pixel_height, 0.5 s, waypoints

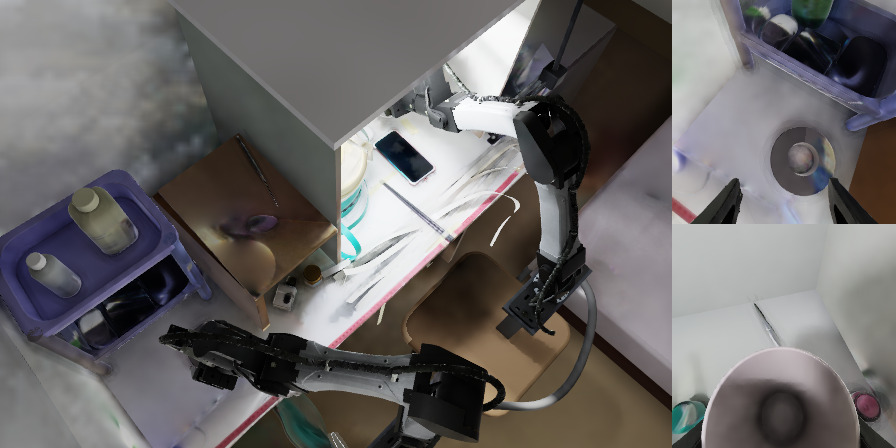R 132 1026 859, -45 56 70, 86 4 51, 69. L -239 973 221, -68 70 24, 28 -6 96, 62. Camera 1131, 0 90 44, 100 0 0

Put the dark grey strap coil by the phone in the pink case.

R392085107510508500495 L199357095493500499501
